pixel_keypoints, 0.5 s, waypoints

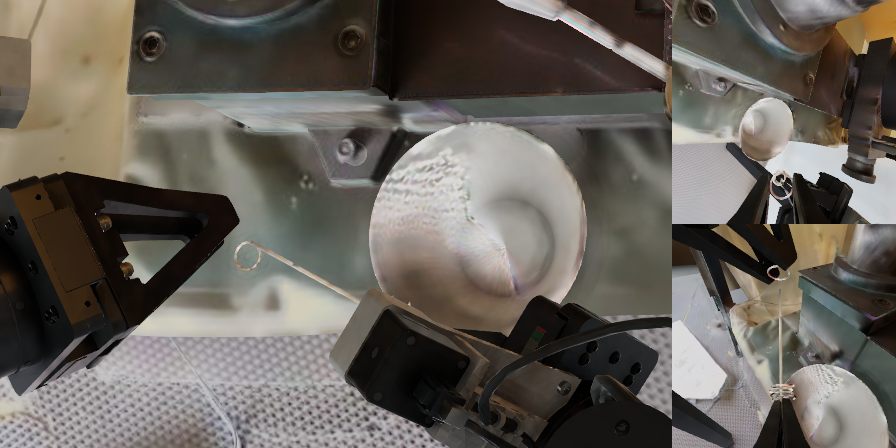R 40 52 634, -60 -42 68, 51 -85 -7, 2. L -60 2 610, 80 -32 51, 41 -33 -85, 18. Camera 722, -39 -15 -91

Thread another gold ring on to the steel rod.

R782873500578695500598645500 L170648510444532516412565508
